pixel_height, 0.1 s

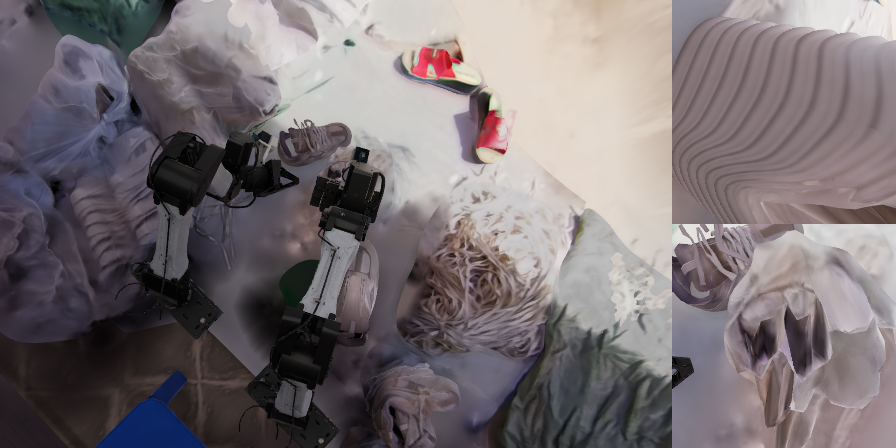R 20 1318 308, -6 87 49, 96 19 -22, 95. L -99 1477 371, 81 58 7, 57 -82 8, 0. Camera 1647, 0 98 18, 100 0 0

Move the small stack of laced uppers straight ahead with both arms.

R343189291501499499500 L296184161500500501500
